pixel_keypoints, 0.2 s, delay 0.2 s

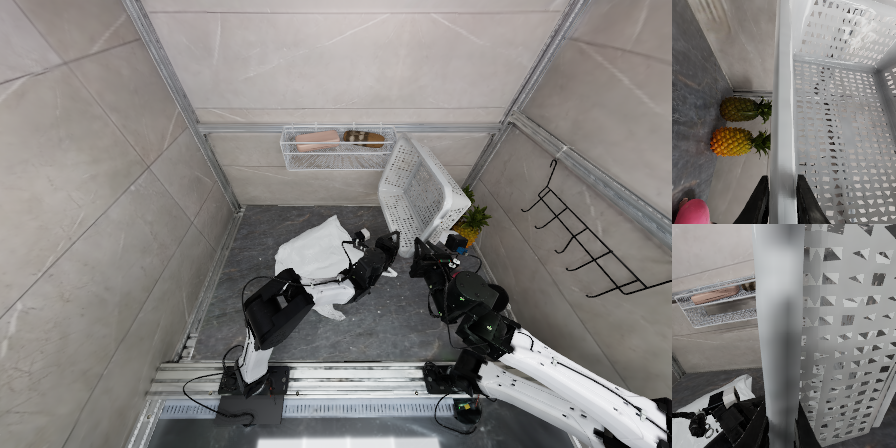R 230 50 569, -11 -75 65, 98 5 22, 16. L 201 41 710, 59 -61 53, -2 -66 -75, 18. Camera 802, 0 -65 -76

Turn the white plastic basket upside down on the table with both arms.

R603589506582528510588528502 L542557511560517518559522499
